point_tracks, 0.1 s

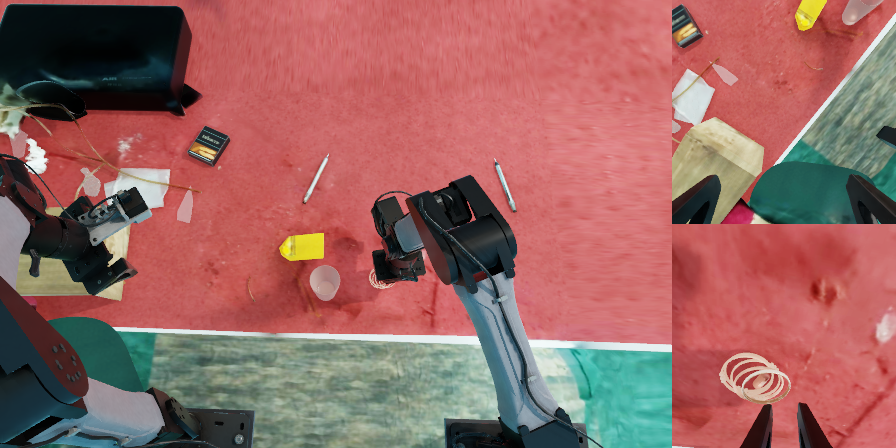R 131 110 1089, 1 35 94, 99 -13 4, 20. L -352 40 786, 24 17 96, 57 77 -28, 91. Camera 1105, 0 -35 -94
0: (401.1, 257.9, 0.977)
1: (386.0, 274.7, 1.088)
2: (403.7, 272.2, 1.090)
10: (58.5, 238.7, 0.671)
11: (132.4, 277.0, 0.771)
12: (101.4, 222.5, 0.801)

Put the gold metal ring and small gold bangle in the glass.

0: (401.7, 258.6, 0.976)
1: (386.8, 275.5, 1.088)
2: (404.3, 273.1, 1.089)
10: (60.1, 239.6, 0.677)
11: (132.5, 279.5, 0.775)
12: (101.9, 225.2, 0.807)
